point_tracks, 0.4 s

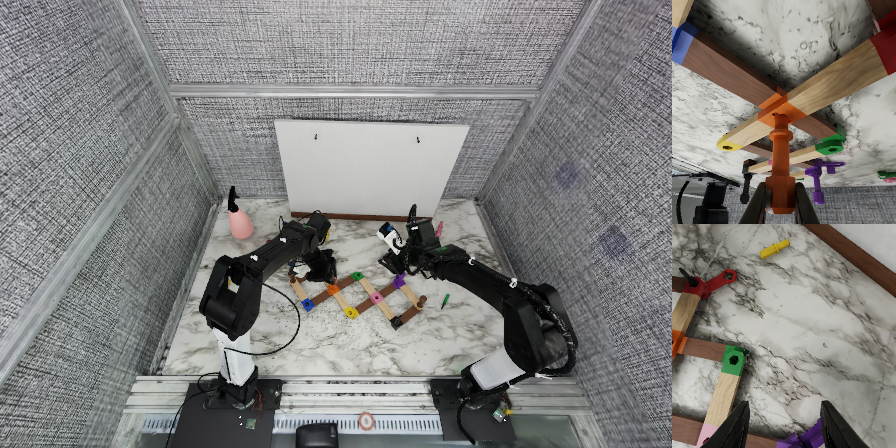R 164 105 902, -48 10 87, 71 -55 45, 50. L -11 174 881, 44 64 63, 20 -76 62, 19. Camera 886, 0 -64 -77
0: (413.3, 256.4, 0.797)
1: (379.8, 263.0, 0.886)
2: (393.3, 250.0, 0.918)
10: (313.9, 257.7, 0.805)
11: (334.0, 273.5, 0.893)
12: (331.4, 284.4, 0.869)

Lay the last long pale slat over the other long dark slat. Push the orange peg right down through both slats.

0: (413.2, 256.4, 0.797)
1: (379.7, 263.0, 0.886)
2: (393.2, 250.0, 0.918)
10: (313.7, 258.2, 0.809)
11: (333.3, 275.8, 0.892)
12: (331.6, 282.8, 0.876)
